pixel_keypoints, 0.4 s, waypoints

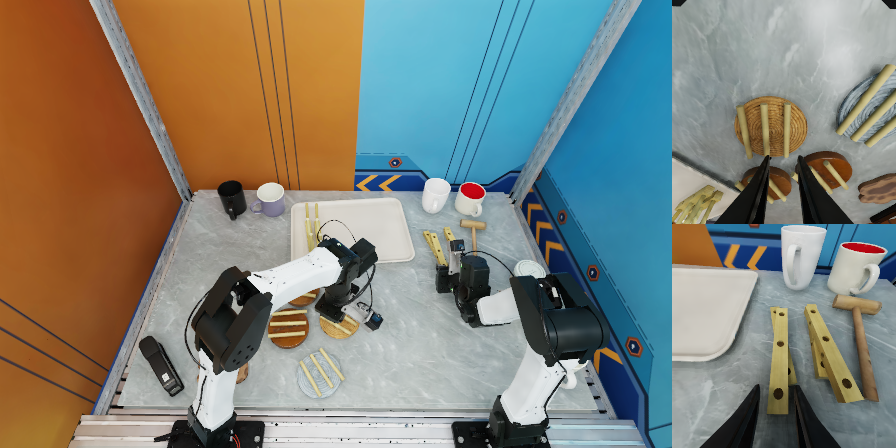R 314 125 1004, -8 -31 95, 100 -8 6, 34. L 3 226 868, -1 65 76, -53 64 -55, 29. Camera 874, 0 -65 -76

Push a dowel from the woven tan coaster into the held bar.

R625593498604564499611563497 L501615538496658537504639531
